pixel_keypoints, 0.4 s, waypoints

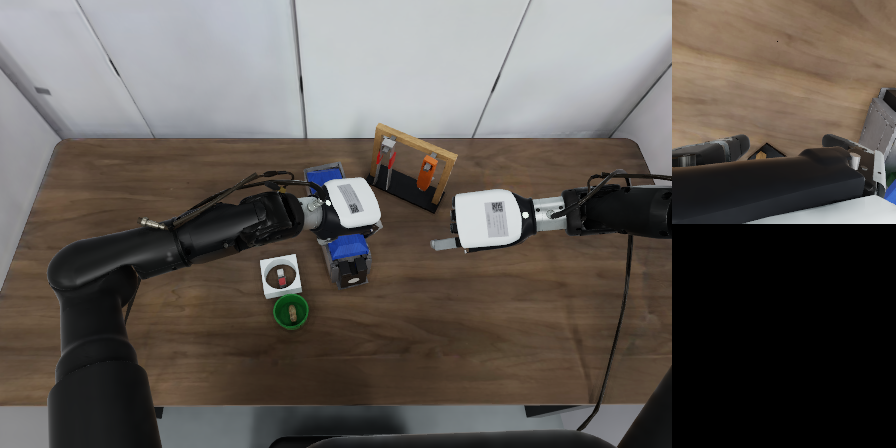R 214 26 766, -5 31 95, -97 23 -12, 65, tips -50 116 172, -46 197 168, -39 123 101, -55 122 97, -76 121 92. L 17 25 791, -11 47 88, 96 -16 21, 65, tips 32 113 180, 30 197 176, 27 120 107, 46 120 106, 66 124 106. Camera 828, 0 -47 -88

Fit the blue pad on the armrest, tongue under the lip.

R647488500646513501597532500t500500500i500500500l500500500 L522476521524521512504527526t500500500i500500500m500500500
